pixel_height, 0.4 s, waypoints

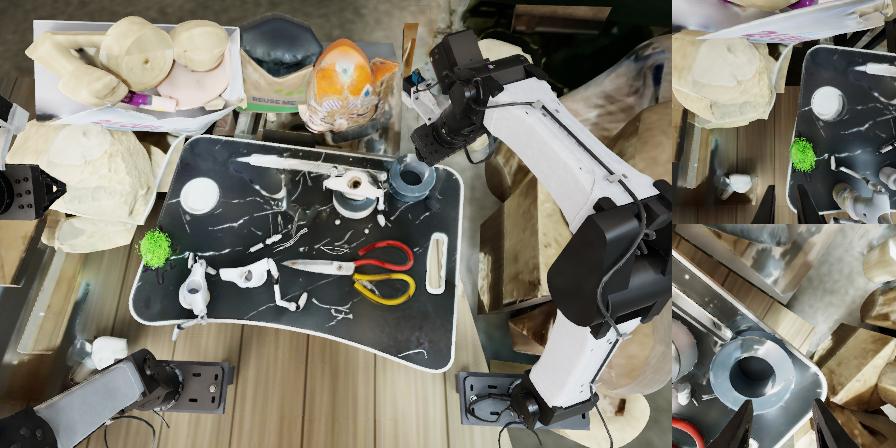R 161 616 355, -10 97 20, 86 -2 51, 46. L -414 474 218, 3 89 45, 100 -1 -4, 17. Camera 712, -2 95 32, 100 3 0

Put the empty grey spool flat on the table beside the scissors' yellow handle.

R430158071496496499499 L052189239500500500499
